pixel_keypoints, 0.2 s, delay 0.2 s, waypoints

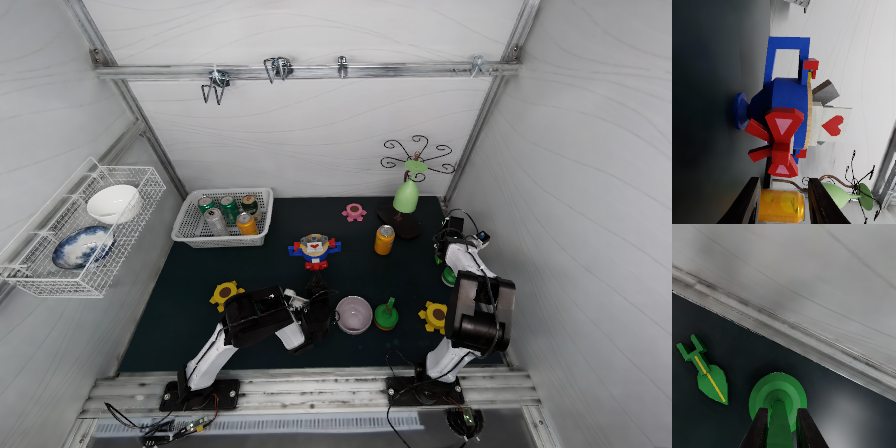R 417 131 907, 58 29 77, 45 67 -59, 19. L -64 180 914, -9 -73 67, 0 -67 -74, 33. Camera 882, 0 -65 -76

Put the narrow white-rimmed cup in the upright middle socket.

R616547499622554494627561507 L483631500481573496481587504
